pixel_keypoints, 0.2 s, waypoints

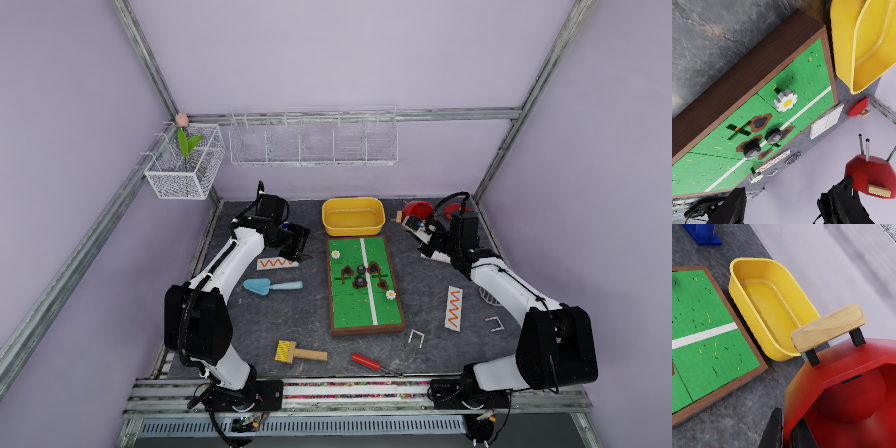R 232 22 863, -56 -25 79, 50 -86 9, 4. L -74 73 841, 61 26 75, 31 -95 9, 52. Camera 877, -1 -64 -77

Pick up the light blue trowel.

R612523505579520512580515514 L439539522466546536459574517
